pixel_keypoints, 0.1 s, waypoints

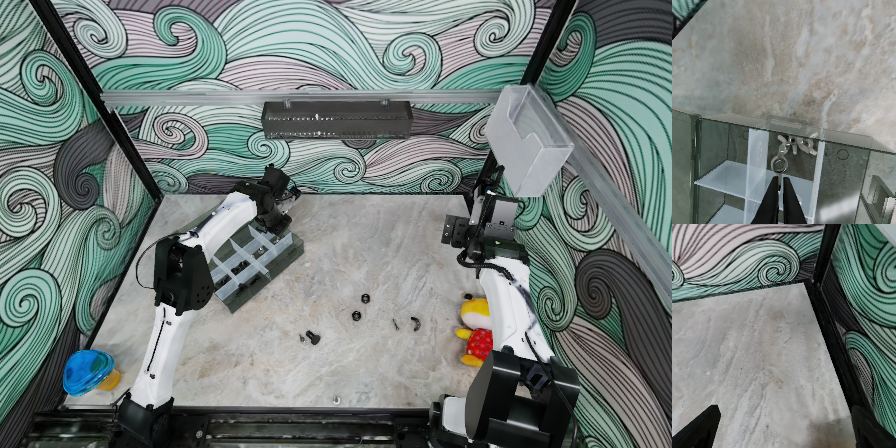R 325 12 799, 16 -17 97, 98 16 -14, 92. L -181 6 1007, 2 29 96, 80 57 -19, 3. Camera 866, -1 -64 -76

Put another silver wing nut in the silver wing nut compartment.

R647524499610502499657513499 L429483498438503499434500497
